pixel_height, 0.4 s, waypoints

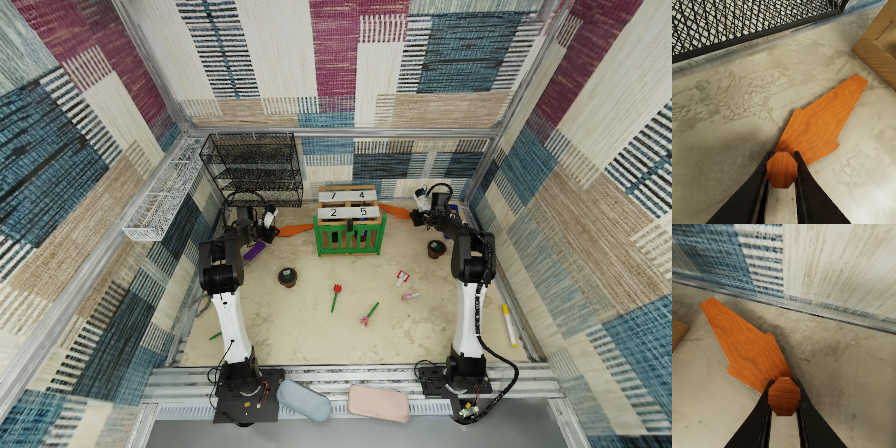R 326 856 751, -26 66 70, 95 5 31, 22. L -285 871 683, 37 70 61, 87 -3 -50, 22. Camera 897, -2 77 64, 100 2 0

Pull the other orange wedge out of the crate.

R414218024496504494489 L275231026500500500489
